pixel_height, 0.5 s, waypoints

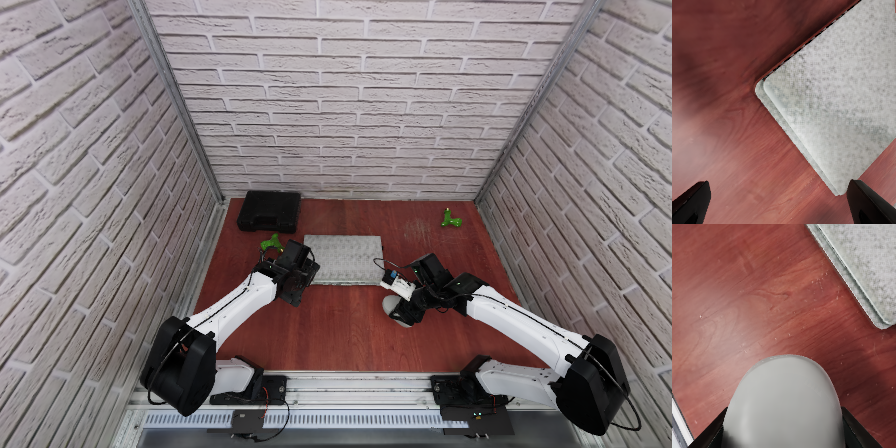R 195 771 328, -45 88 17, 51 10 85, 64. L -80 776 409, 22 88 42, 48 -47 74, 93. Camera 879, 1 77 64, 100 -2 0

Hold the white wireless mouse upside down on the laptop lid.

R383273147478562569460 L322273138547506467500
